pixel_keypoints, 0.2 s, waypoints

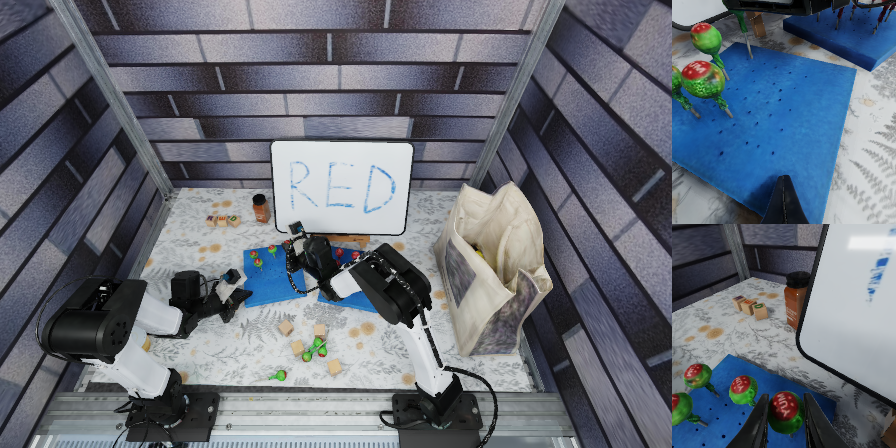R -143 60 966, -63 -38 68, 77 -42 48, 27. L -253 202 927, 68 -10 73, 60 64 -47, 0. Camera 873, 0 -64 -77

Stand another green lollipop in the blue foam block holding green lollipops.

R476559506450535514456529501 L373627501415615502411607503
